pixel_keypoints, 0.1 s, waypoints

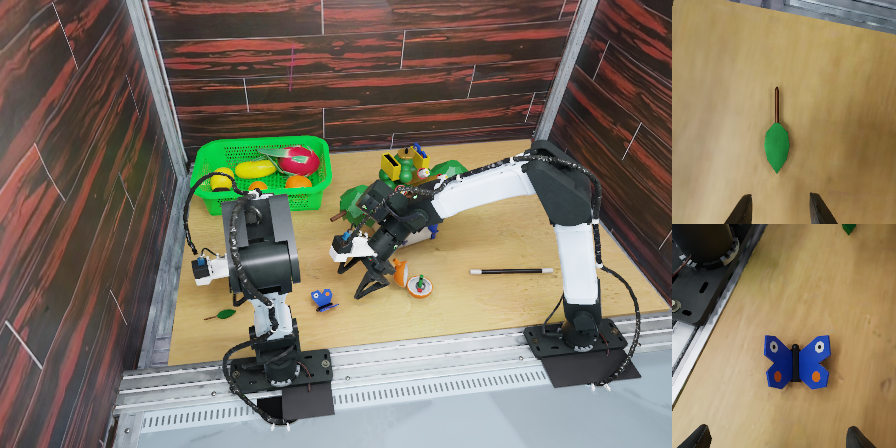R 31 125 971, -61 75 25, -43 -58 69, 76. L -218 155 978, -43 75 51, -33 -66 68, 37. Camera 835, 0 -73 -68

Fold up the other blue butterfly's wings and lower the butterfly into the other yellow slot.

R540527500514612502494562503 L419548498397590499402623494
